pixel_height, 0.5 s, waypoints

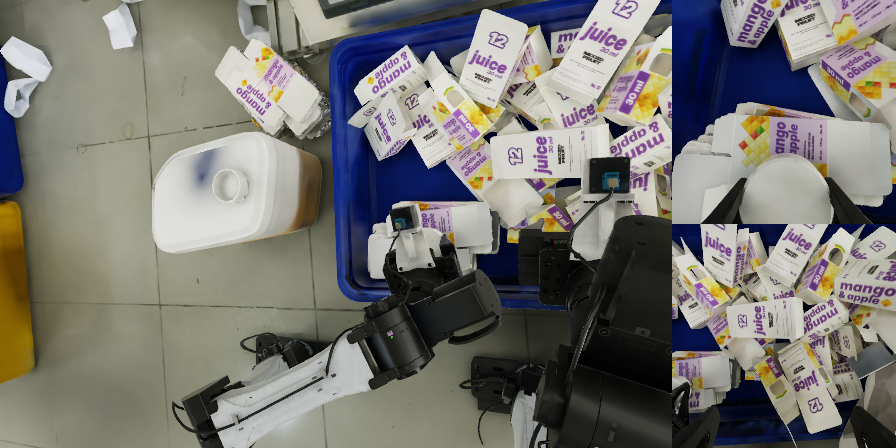R 71 551 -24, 2 88 47, 100 -3 0, 95. L -134 721 -59, -10 86 50, 98 0 19, 54. Camera 854, -37 93 -4, 93 37 0

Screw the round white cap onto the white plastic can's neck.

L301228287515470491459
